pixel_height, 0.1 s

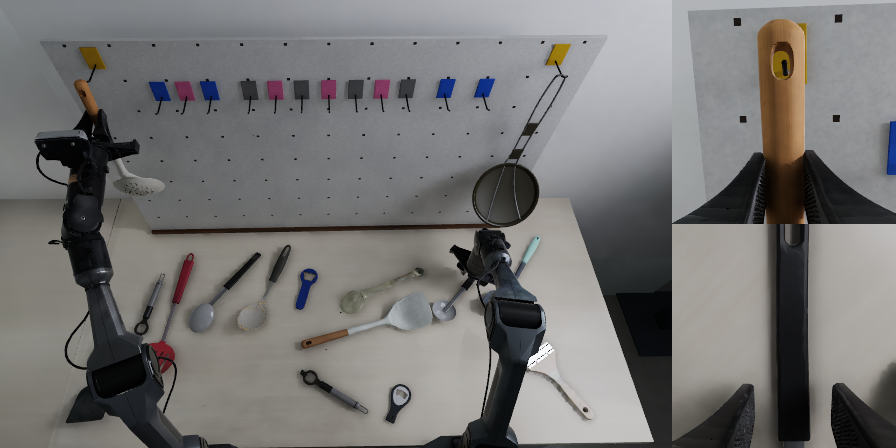R 394 1151 576, 10 99 10, 72 0 -69, 42. L -442 629 639, -10 -16 98, 99 0 11, 19. Camera 1181, 1 84 54, 100 -1 0

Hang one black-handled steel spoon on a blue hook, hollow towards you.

R475273026505499497499 L095115553500500501481
